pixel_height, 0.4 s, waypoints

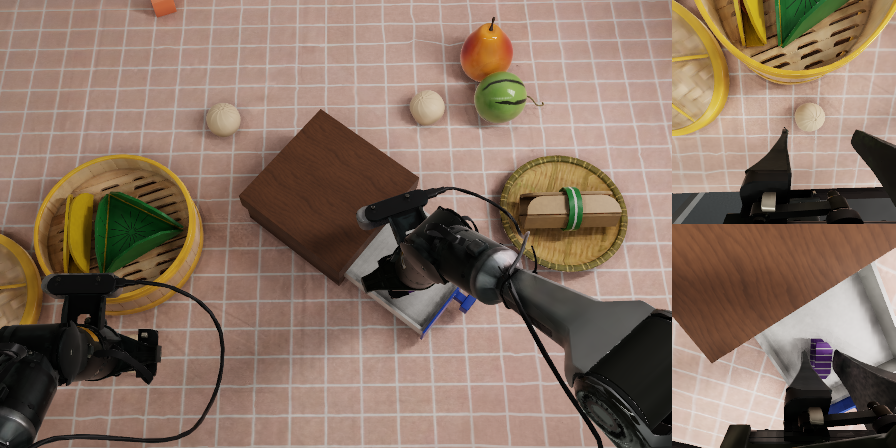R 83 903 294, -5 99 15, 94 0 34, 33. L -288 861 180, 0 98 20, 100 0 -1, 80. Camera 941, -2 93 38, 100 2 0

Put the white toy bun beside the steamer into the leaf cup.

R408271042502500501501 L117353080500501501501
